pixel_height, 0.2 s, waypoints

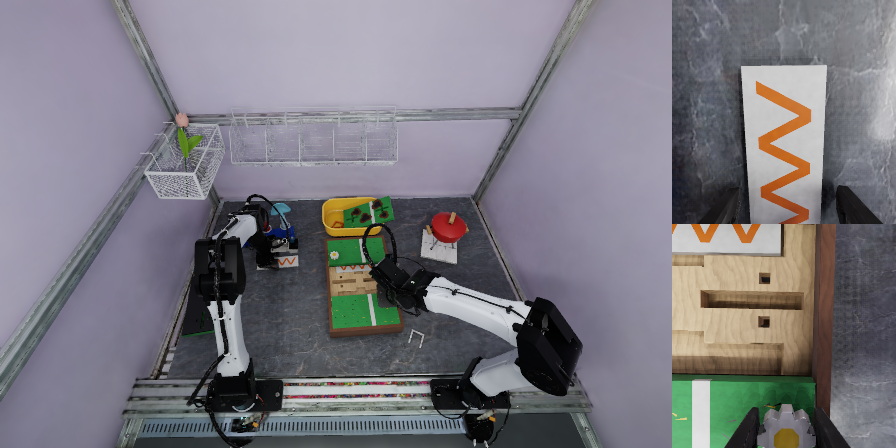R 160 797 375, -3 91 42, 100 0 8, 30. L -223 859 537, 25 97 4, 10 1 -100, 59. Camera 877, -1 77 64, 100 1 0

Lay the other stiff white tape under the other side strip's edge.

R389295080500500500497 L276261016499499500495
